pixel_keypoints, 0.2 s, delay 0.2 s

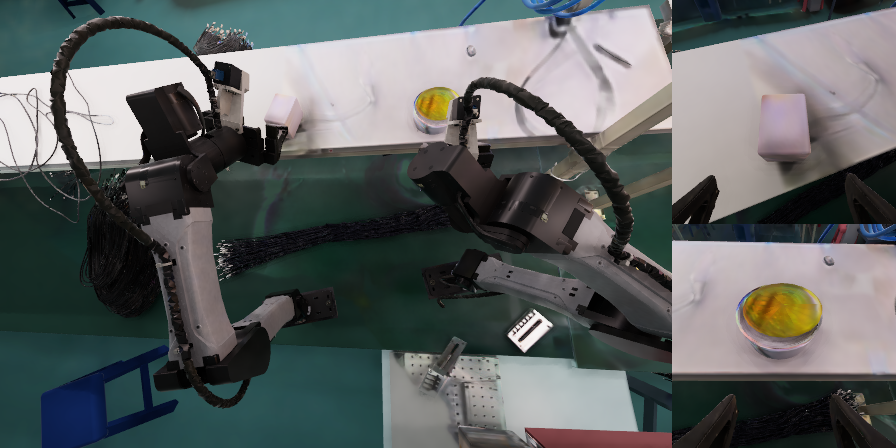R 196 -139 489, 9 -68 72, 99 -2 -14, 66. L -142 -186 511, 35 -57 74, 93 29 -22, 93. Camera 942, -14 -24 -96

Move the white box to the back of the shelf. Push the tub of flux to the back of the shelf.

R616423548581374539625370541 L395378543459355536409338534
